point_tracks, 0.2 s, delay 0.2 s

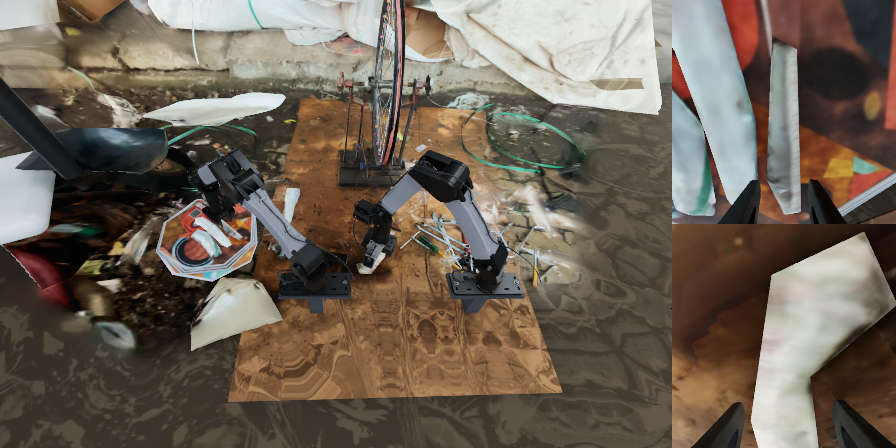R 151 103 1247, 0 62 79, -90 -34 27, 63. L -419 -8 1305, 0 61 79, 70 -56 43, 36. Camera 1057, 0 -62 -78
0: (381.2, 232.9, 1.152)
1: (388.7, 256.9, 1.235)
2: (367.3, 248.6, 1.258)
10: (216.1, 200.8, 1.210)
11: (231.0, 217.8, 1.317)
12: (218.5, 226.1, 1.293)

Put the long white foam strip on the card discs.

0: (380.7, 233.8, 1.151)
1: (388.1, 257.7, 1.235)
2: (366.3, 249.8, 1.255)
10: (217.7, 204.3, 1.223)
11: (232.3, 221.5, 1.329)
12: (220.1, 229.7, 1.304)
